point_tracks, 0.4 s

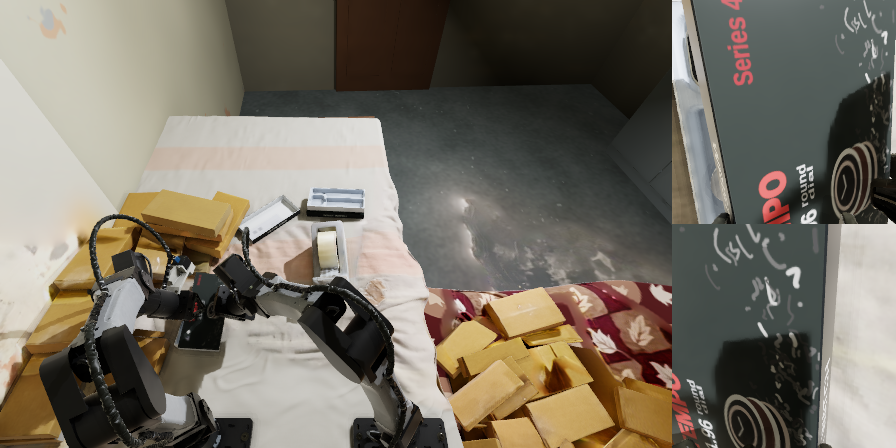R -288 220 838, -63 38 67, 77 36 52, 28. L -357 210 822, 24 33 91, 97 -2 -25, 48. Camera 849, 1 -63 -78
0: (243.7, 299.7, 0.757)
1: (213.5, 308.3, 0.826)
2: (231.7, 312.5, 0.851)
10: (157.5, 302.4, 0.713)
11: (204.7, 308.6, 0.814)
12: (181.1, 307.6, 0.831)

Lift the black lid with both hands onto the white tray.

0: (242.9, 299.4, 0.760)
1: (212.3, 308.3, 0.827)
2: (230.3, 312.8, 0.852)
10: (157.8, 301.7, 0.717)
11: (204.7, 309.2, 0.816)
12: (181.3, 308.1, 0.833)
